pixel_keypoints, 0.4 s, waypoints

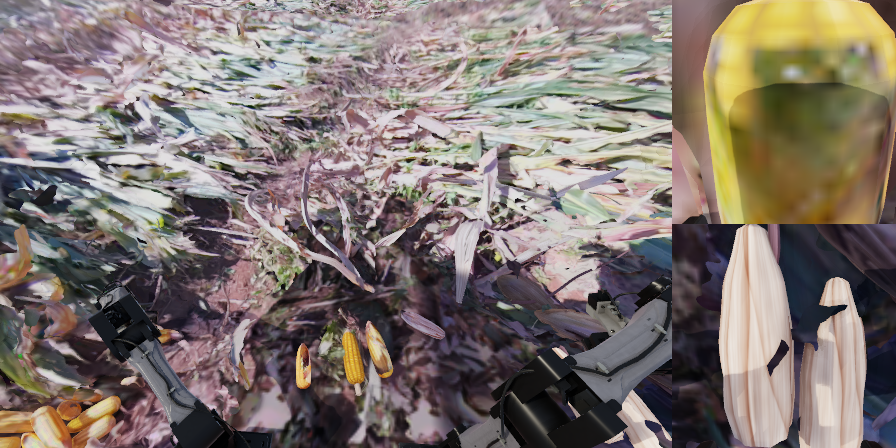R 530 273 590, 24 67 70, 97 -14 -20, 68. L -637 391 1059, -1 73 68, -17 -67 72, 77. Camera 1023, -1 -71 -71

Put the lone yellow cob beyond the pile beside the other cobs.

R804675500752715499801712501 L300642500317658487312682513
